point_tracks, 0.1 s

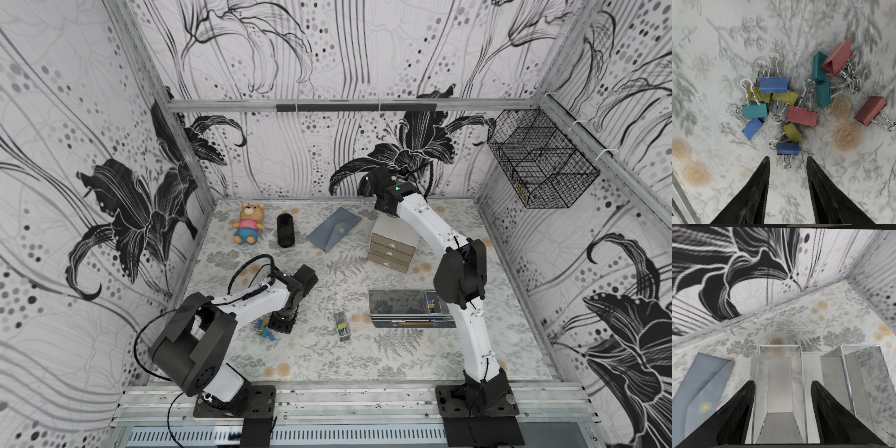R 204 -65 964, 34 -3 94, 89 33 -31, 58. L -162 293 855, -22 56 80, 20 -78 60, 37. Camera 882, 0 -64 -76
0: (390.7, 203.6, 0.851)
1: (385.2, 201.4, 0.976)
2: (407.4, 208.4, 0.952)
10: (285.3, 308.4, 0.759)
11: (285.1, 312.2, 0.872)
12: (279.2, 331.0, 0.838)

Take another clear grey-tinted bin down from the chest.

0: (390.3, 204.1, 0.854)
1: (384.9, 202.3, 0.978)
2: (405.0, 208.9, 0.958)
10: (285.4, 308.5, 0.759)
11: (285.1, 312.4, 0.872)
12: (279.3, 330.8, 0.838)
